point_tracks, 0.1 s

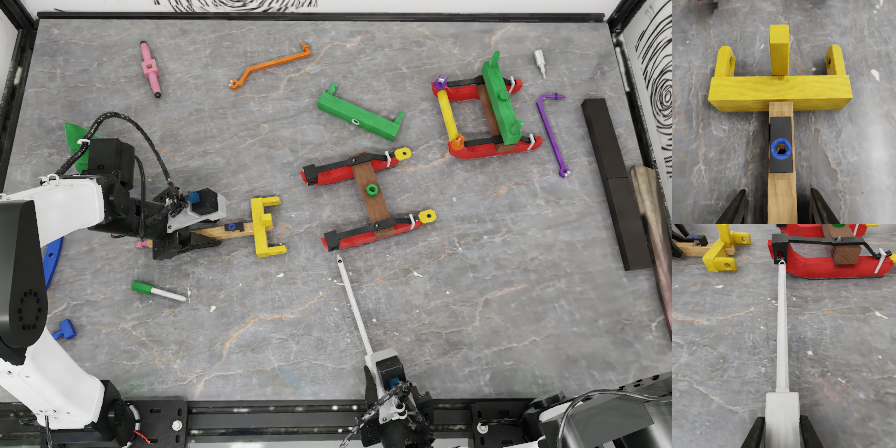R 58 212 789, -28 -60 75, 95 -27 14, 20. L -200 12 887, 71 16 69, 13 93 -35, 37. Camera 853, 2 -36 -93
0: (407.0, 446.2, 0.699)
1: (362.9, 375.2, 0.787)
2: (388.9, 366.8, 0.792)
10: (141.9, 219.0, 0.805)
11: (213.4, 247.7, 0.878)
12: (211.7, 214.9, 0.897)

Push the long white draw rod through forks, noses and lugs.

0: (407.0, 446.2, 0.699)
1: (366.7, 373.9, 0.787)
2: (385.1, 368.0, 0.791)
10: (143.6, 221.6, 0.808)
11: (214.8, 247.4, 0.882)
12: (212.5, 218.9, 0.900)
